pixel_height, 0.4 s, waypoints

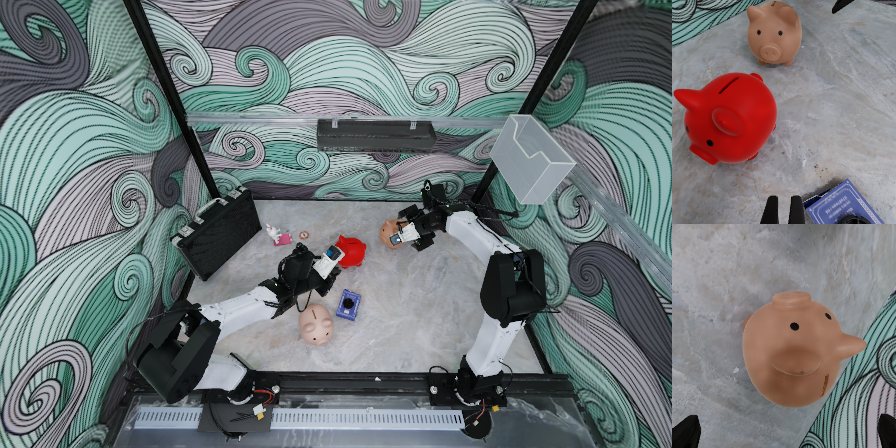R 261 726 606, -24 85 47, -44 -53 73, 98. L 14 733 445, 64 50 58, 66 3 -75, 5. Camera 868, 1 75 66, 100 -2 0

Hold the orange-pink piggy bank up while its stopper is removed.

R409228147506500496501 L336251200538495455499
